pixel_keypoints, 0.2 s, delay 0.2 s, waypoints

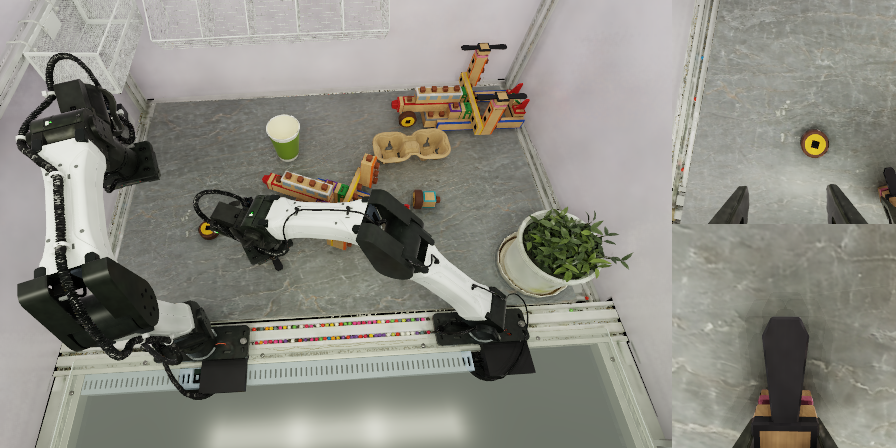R -161 61 899, -9 24 97, 88 -44 19, 31. L -387 -100 744, -8 9 99, 97 -24 10, 45. Camera 844, -2 -47 -88

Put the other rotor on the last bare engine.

R424487431426510443434504437 L280403499327421500292433498
